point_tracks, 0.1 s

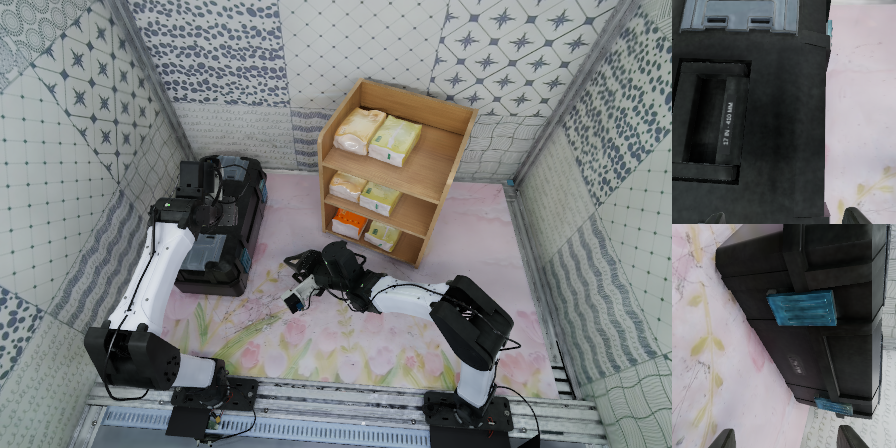R -111 115 916, -82 -9 57, -30 -77 -56, 53. L -284 -38 872, -7 -9 99, 100 5 7, 60. Camera 959, 0 -57 -82
0: (330.6, 276.5, 0.848)
1: (298.0, 278.1, 0.937)
2: (287.4, 258.4, 0.896)
10: (205.8, 211.2, 0.753)
11: (237.0, 209.4, 0.875)
12: (203.7, 207.8, 0.870)

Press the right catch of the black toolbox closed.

0: (358.6, 280.6, 0.808)
1: (323.1, 284.2, 0.904)
2: (315.1, 250.6, 0.858)
10: (217.3, 220.9, 0.715)
11: (255.1, 215.4, 0.835)
12: (210.9, 214.8, 0.833)
